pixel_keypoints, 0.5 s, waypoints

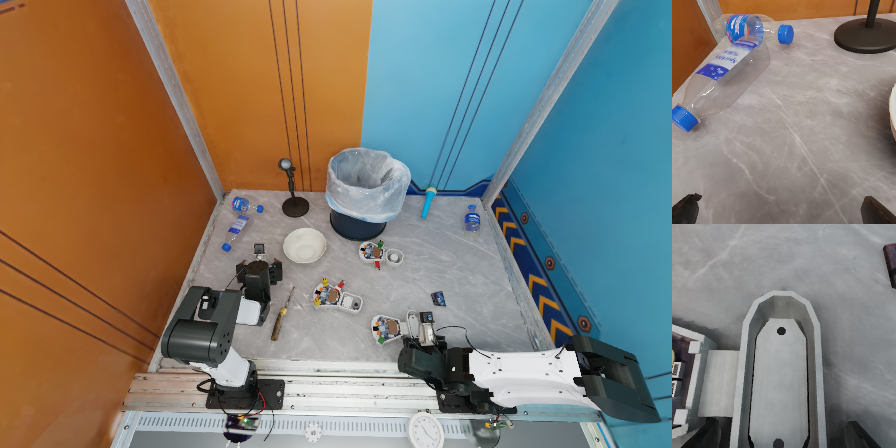R 244 341 826, -3 -9 100, 100 -5 3, 69. L -256 129 932, -24 -43 87, 97 -3 25, 93. Camera 865, 1 -64 -77

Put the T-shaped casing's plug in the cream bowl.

R596705499572670500589670499 L428593494443557494411561496
